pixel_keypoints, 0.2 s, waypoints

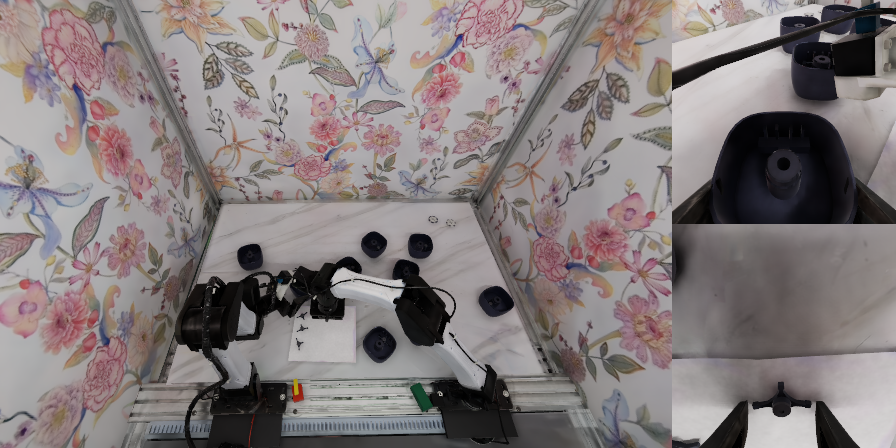R -24 296 909, 1 62 78, 100 3 -4, 47. L -126 215 939, 70 -25 67, 66 57 -49, 83. Camera 910, 0 -64 -77

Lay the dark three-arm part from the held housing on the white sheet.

R491614496482636496504637496 L431620500473614496452579503
